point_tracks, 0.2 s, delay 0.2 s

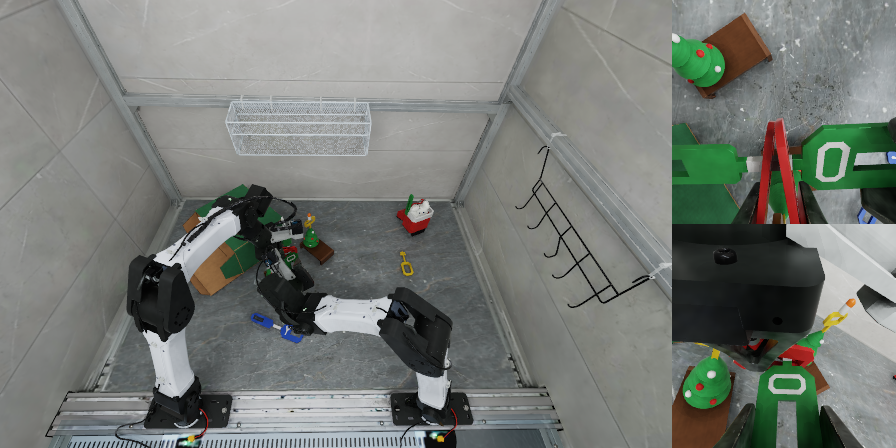R -126 119 841, -13 -49 86, 88 -46 -14, 43. L -166 89 881, 37 52 77, 25 75 -62, 25. Camera 876, 2 -65 -76
0: (291.9, 295.0, 0.737)
1: (282.7, 270.5, 0.845)
2: (301.4, 260.8, 0.837)
10: (257.6, 233.9, 0.788)
11: (281.5, 259.8, 0.867)
12: (279.6, 247.6, 0.895)

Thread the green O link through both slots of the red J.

0: (286.9, 300.5, 0.742)
1: (291.4, 269.5, 0.845)
2: (295.4, 265.6, 0.836)
10: (257.7, 233.9, 0.788)
11: (281.5, 258.2, 0.870)
12: (280.1, 249.3, 0.891)
